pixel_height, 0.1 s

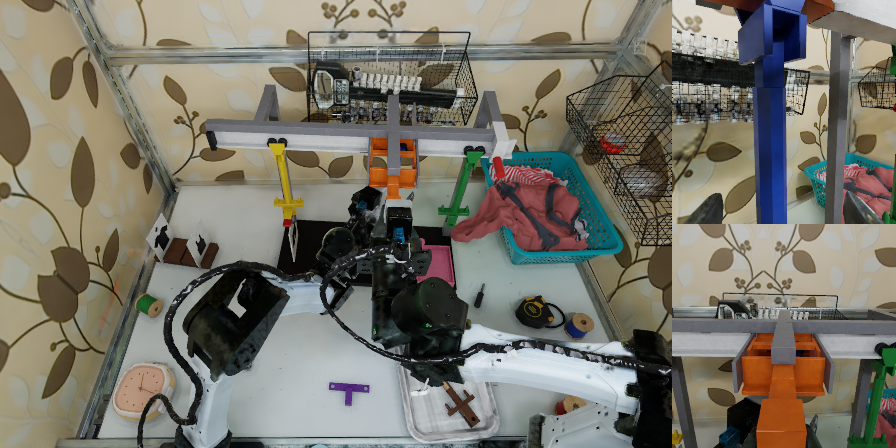R 77 469 395, 7 -14 99, 100 0 -7, 22. L 105 588 554, 55 -31 78, 82 0 -58, 68. Camera 881, -2 78 62, 100 2 0

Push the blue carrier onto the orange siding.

R393213412500500500495 L396189288498499501460
